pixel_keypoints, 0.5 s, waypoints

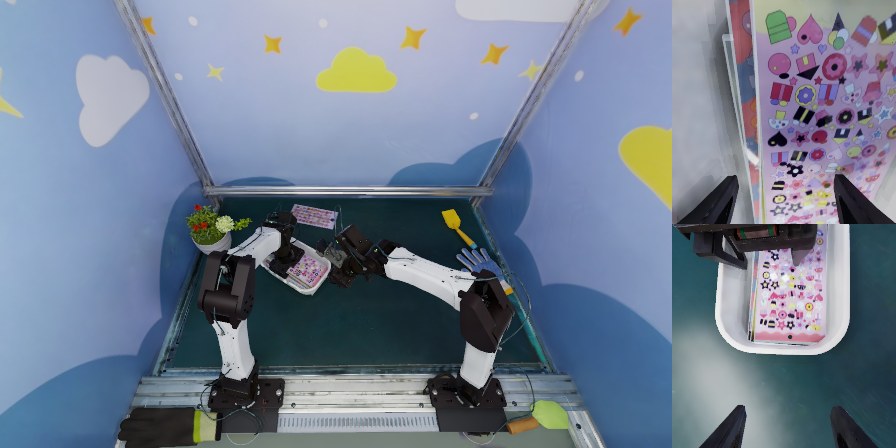R 0 152 861, -45 32 83, 53 -65 54, 60. L -159 156 969, 7 55 83, 54 -72 44, 69. Camera 893, 1 -64 -77

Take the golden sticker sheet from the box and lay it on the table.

R519561500492589497508556503 L449539499465545502448579499
